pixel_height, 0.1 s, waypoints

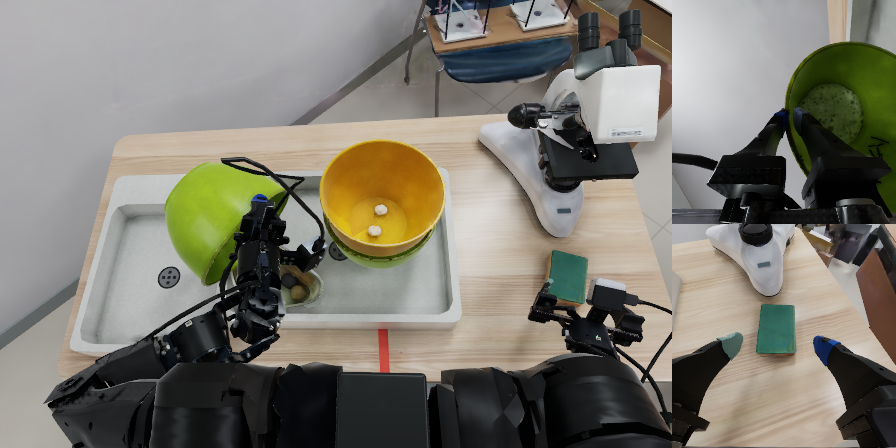R 357 794 228, 24 53 81, 96 0 -29, 91. L -173 580 323, -14 23 96, -40 88 -27, 6. Camera 864, -8 90 43, 100 9 0

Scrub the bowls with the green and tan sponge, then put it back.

R577291071500499500499 L249184307499499488494
